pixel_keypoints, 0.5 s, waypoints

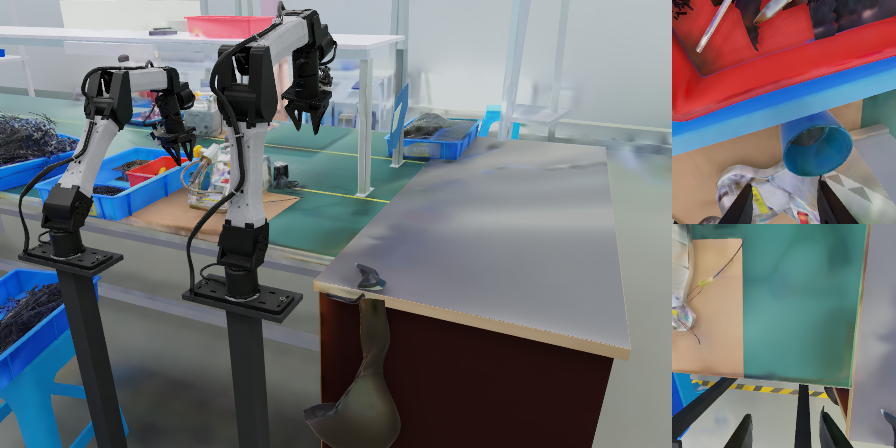R -68 -229 1262, 0 75 67, 92 27 -30, 39. L -457 -194 1602, 15 89 44, 57 -44 69, 39. Camera 556, 0 -92 -40

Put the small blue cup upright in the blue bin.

R470286500459351501484360499 L346377513366427513348438510
